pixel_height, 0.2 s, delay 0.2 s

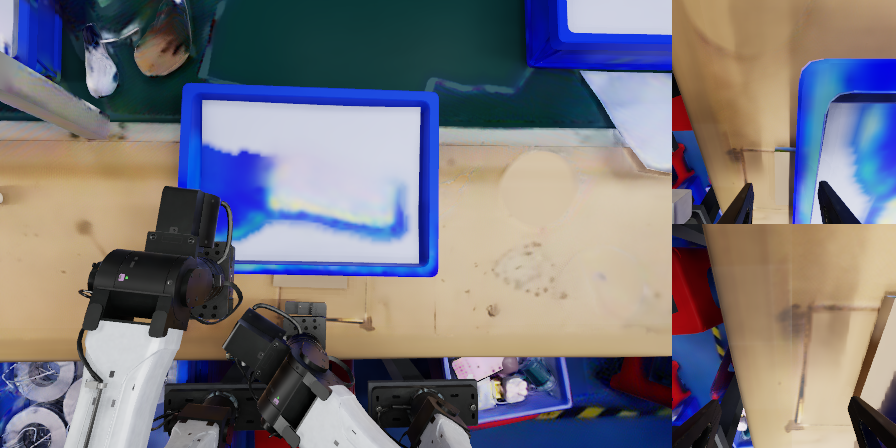R -27 659 -162, 0 100 -2, 2 2 100, 94. L -156 587 -51, 0 100 -7, 1 7 100, 47. Camera 723, 4 100 6, 100 -4 0

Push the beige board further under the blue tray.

R306345077498501500501 L216270160500502500501
